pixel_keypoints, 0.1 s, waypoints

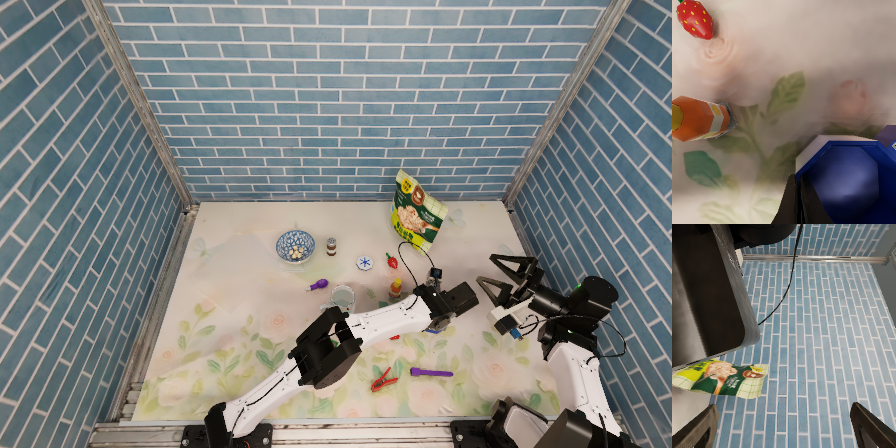R 334 102 750, -79 -47 39, -2 -62 -79, 91. L 237 236 942, 9 16 98, 97 22 -13, 4. Camera 916, 1 -63 -77

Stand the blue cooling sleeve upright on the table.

R708616501644588501661549501 L592636505587630505581627504
